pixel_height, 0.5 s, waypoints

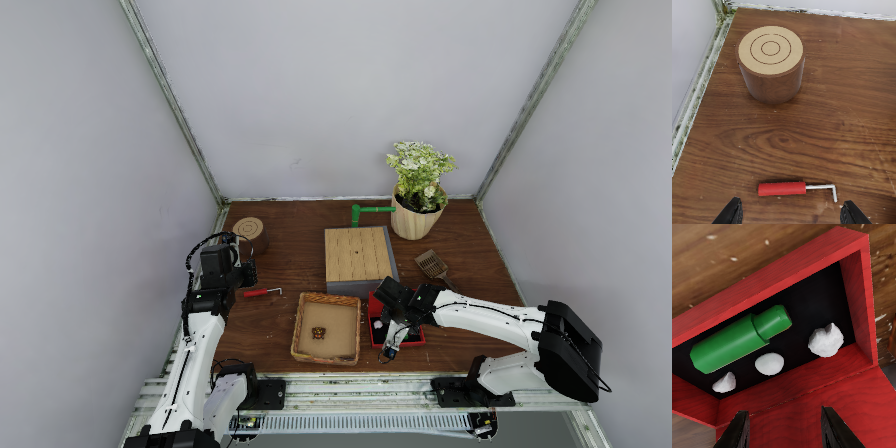R 171 804 307, -5 96 26, -92 -15 37, 47. L -277 670 410, -7 66 75, 99 -1 11, 60. Camera 873, -1 76 65, 100 1 0

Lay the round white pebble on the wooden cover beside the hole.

R394319056502500498499 L242265203502499501501
